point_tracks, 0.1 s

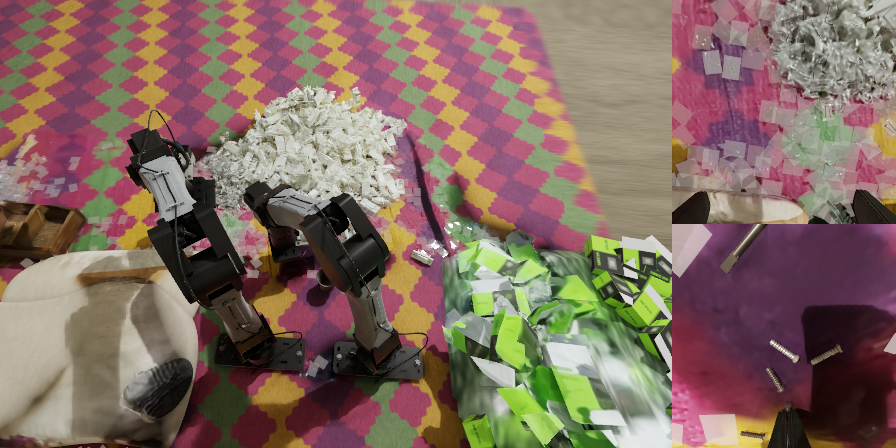R -127 82 985, -2 50 86, 23 84 -49, 3. L -343 -51 921, -4 21 98, 99 -8 6, 88. Camera 907, 2 -51 -86
0: (282.1, 233.1, 0.882)
1: (286.2, 251.7, 0.991)
2: (287.7, 259.5, 0.980)
10: (175.5, 187.7, 0.804)
11: (216.6, 201.0, 0.925)
12: (171.1, 204.5, 0.918)

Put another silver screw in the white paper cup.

0: (282.6, 229.3, 0.859)
1: (284.9, 247.4, 0.970)
2: (286.3, 254.5, 0.961)
10: (175.6, 187.6, 0.804)
11: (216.7, 200.9, 0.925)
12: (171.2, 204.4, 0.918)
